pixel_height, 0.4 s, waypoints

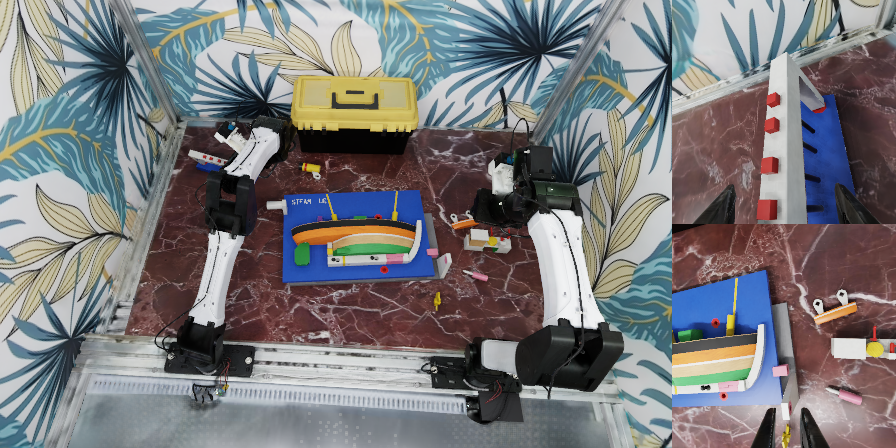R 315 754 463, -19 88 45, 97 25 -8, 15. L -294 900 704, -83 53 16, 32 21 92, 63. Camera 979, 1 87 50, 100 -1 0

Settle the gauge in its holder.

R478212225500500500499 L228155089520501492501
